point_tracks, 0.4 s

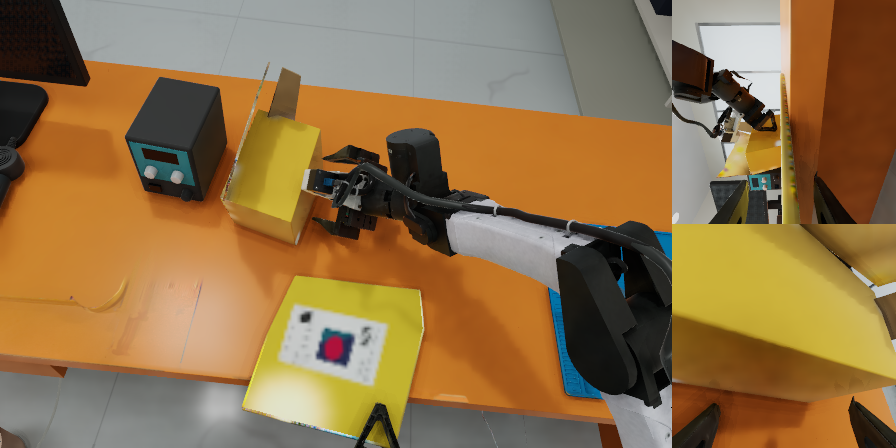R -17 -54 828, -76 -15 63, 20 -98 0, 91. L 54 255 679, 15 -79 59, -8 58 81, 45. Camera 705, 7 -57 -82
0: (387.5, 199.2, 0.752)
1: (318.5, 224.1, 0.828)
2: (332.5, 155.6, 0.828)
10: (366.8, 523.5, 0.608)
11: (374.2, 426.0, 0.705)
12: (381.2, 412.0, 0.652)

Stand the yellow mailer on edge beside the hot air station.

0: (387.8, 199.2, 0.752)
1: (318.6, 224.2, 0.828)
2: (332.8, 155.4, 0.828)
10: (368.1, 523.5, 0.606)
11: (376.7, 420.9, 0.685)
12: (379.2, 416.6, 0.669)
